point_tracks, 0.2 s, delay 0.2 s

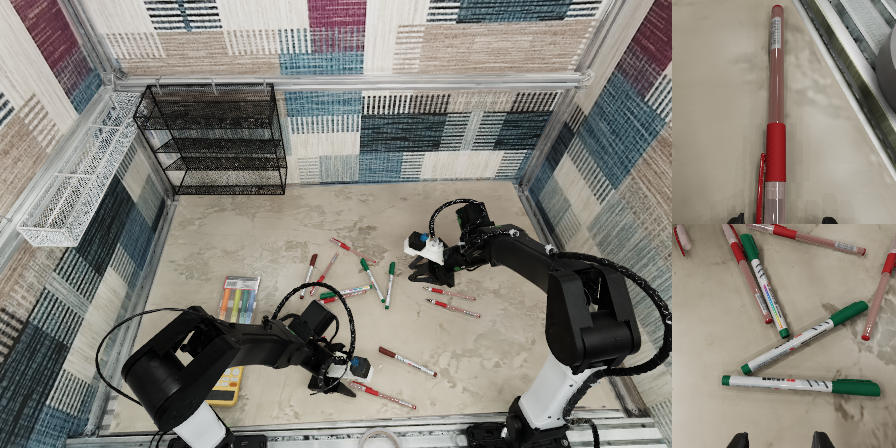R 191 116 898, -72 35 60, 15 -76 63, 31. L 36 355 821, 69 63 36, -34 72 -60, 36. Camera 880, -1 -63 -78
0: (460.3, 257.2, 0.826)
1: (414.4, 280.7, 0.882)
2: (414.8, 263.1, 0.914)
10: (313.6, 357.4, 0.778)
11: (348.3, 396.9, 0.804)
12: (356.2, 372.3, 0.837)

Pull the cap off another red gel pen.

0: (460.3, 257.2, 0.826)
1: (414.3, 280.6, 0.882)
2: (414.8, 263.0, 0.914)
10: (315.4, 357.8, 0.784)
11: (350.1, 396.6, 0.811)
12: (357.9, 371.9, 0.844)
